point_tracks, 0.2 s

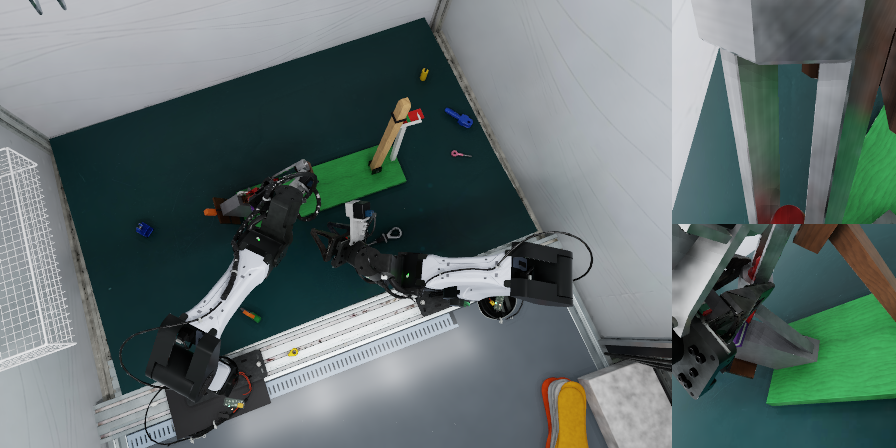R -28 14 973, -74 -51 44, 61 -24 75, 56. L -156 -90 1004, -21 -63 75, 53 57 63, 28. Camera 1093, 0 -25 -97
0: (363.9, 258.1, 0.921)
1: (312.8, 234.3, 0.945)
2: (333.8, 225.9, 1.002)
10: (275.8, 217.4, 0.915)
11: (276.8, 192.4, 1.019)
12: (264.0, 179.8, 0.989)

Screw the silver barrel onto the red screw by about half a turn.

0: (363.9, 258.1, 0.921)
1: (312.9, 234.3, 0.945)
2: (333.9, 225.9, 1.002)
10: (265.5, 209.7, 0.899)
11: (271.9, 190.6, 1.009)
12: (267.0, 184.0, 1.000)
